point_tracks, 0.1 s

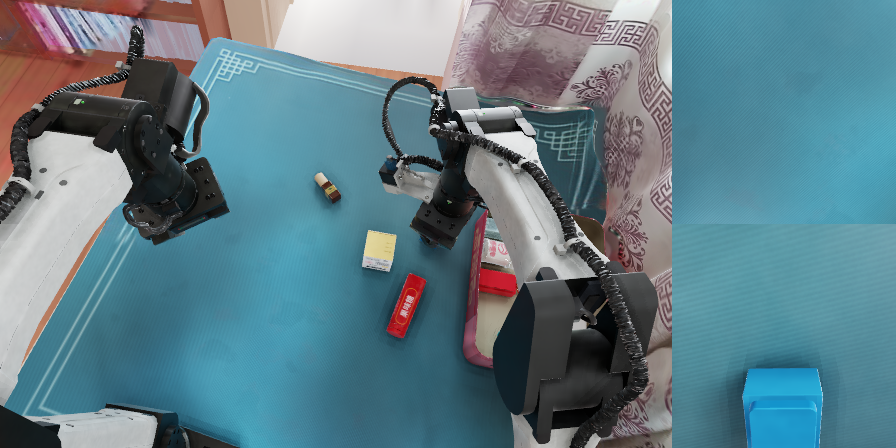R 166 3 716, 0 42 91, 55 -76 35, 64. L -186 -7 603, 2 29 96, 90 -42 11, 50. Camera 699, 0 -42 -91
0: (457.7, 188.9, 0.607)
1: (426.9, 246.0, 0.702)
2: (451.6, 206.2, 0.731)
10: (163.4, 186.0, 0.488)
11: (222.3, 208.1, 0.607)
12: (173.7, 229.9, 0.599)

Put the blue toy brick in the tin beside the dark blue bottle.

0: (454.7, 193.5, 0.620)
1: (424.5, 247.3, 0.716)
2: (448.7, 208.3, 0.743)
10: (163.3, 185.9, 0.488)
11: (222.2, 208.0, 0.607)
12: (173.8, 229.8, 0.599)
